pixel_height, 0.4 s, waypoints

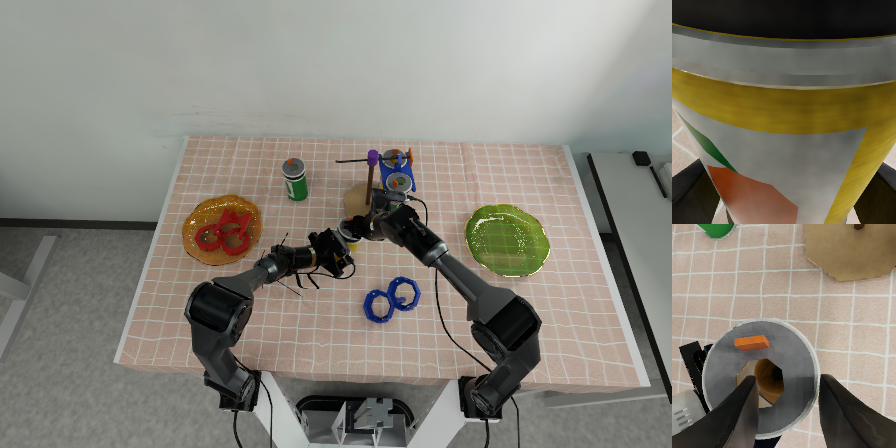R 54 830 448, -28 87 40, 96 29 5, 33. L 5 951 441, 64 67 39, 53 -2 -85, 67. Camera 1034, -1 87 49, 100 1 0

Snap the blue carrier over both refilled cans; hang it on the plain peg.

R384246185470550515501 L338246082502486494459
